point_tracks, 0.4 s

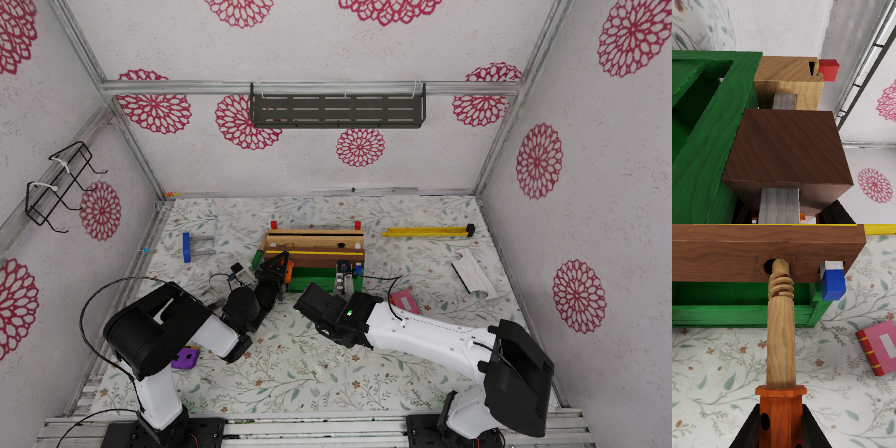R 15 193 797, 0 1 100, 100 1 0, 26. L -132 96 879, 38 -71 59, -1 -64 -76, 44. Camera 881, -1 -64 -77
0: (343.2, 319.1, 0.677)
1: (332.8, 305.1, 0.797)
2: (352.0, 305.4, 0.797)
10: (262.1, 299.2, 0.808)
11: (284.2, 253.6, 0.855)
12: (287.1, 267.3, 0.904)

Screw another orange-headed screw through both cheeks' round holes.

0: (340.8, 317.9, 0.684)
1: (336.6, 303.8, 0.804)
2: (344.9, 303.9, 0.804)
10: (262.1, 299.2, 0.808)
11: (284.3, 254.1, 0.856)
12: (287.1, 266.9, 0.902)
